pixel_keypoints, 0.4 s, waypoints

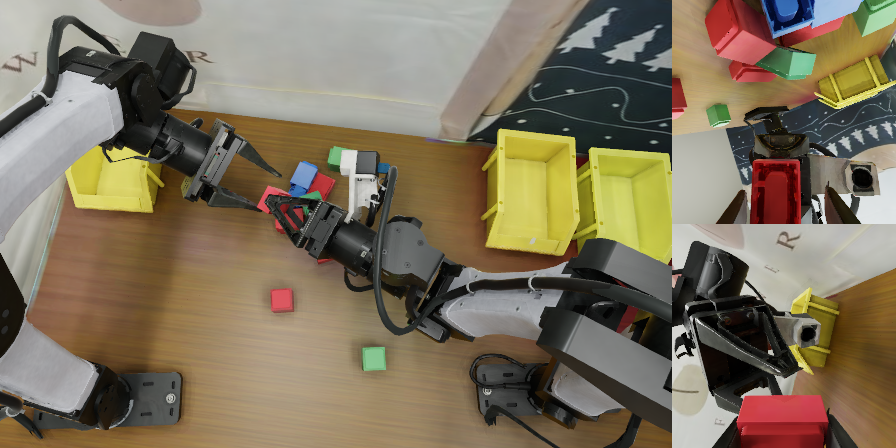R -70 -26 615, -84 -49 24, 26 4 97, 47. L -95 -46 618, 80 40 44, 48 -87 -9, 45. Camera 728, 1 -27 -96

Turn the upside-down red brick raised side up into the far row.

R565565492481510560488511487 L320365423422400463393467472
